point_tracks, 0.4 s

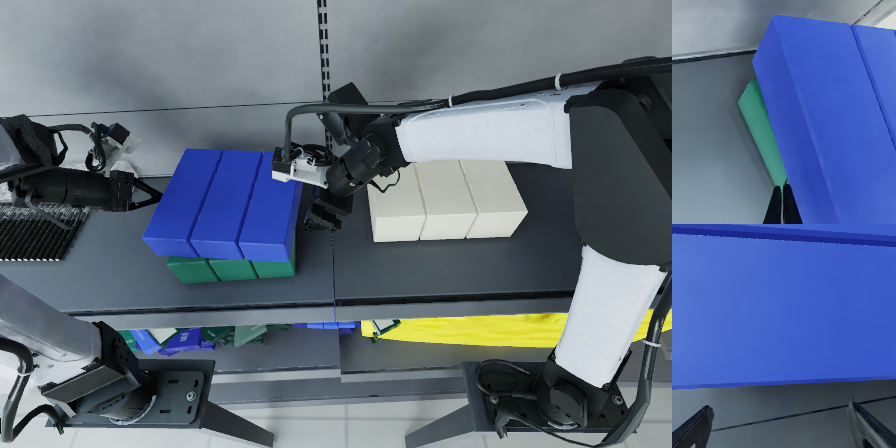R -45 -36 614, -56 36 74, 10 -86 50, 91. L -337 -50 621, 57 5 82, 82 3 -58, 0. Camera 571, -1 -59 -80
0: (350.4, 173.7, 0.525)
1: (307.7, 230.6, 0.586)
2: (315.7, 180.7, 0.641)
10: (79.0, 188.5, 0.523)
11: (159.0, 197.1, 0.615)
12: (153.7, 197.3, 0.627)

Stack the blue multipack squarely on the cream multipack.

0: (348.3, 171.6, 0.522)
1: (305.0, 228.8, 0.583)
2: (312.9, 178.0, 0.638)
10: (81.0, 191.3, 0.525)
11: (160.7, 199.9, 0.616)
12: (155.4, 200.3, 0.628)
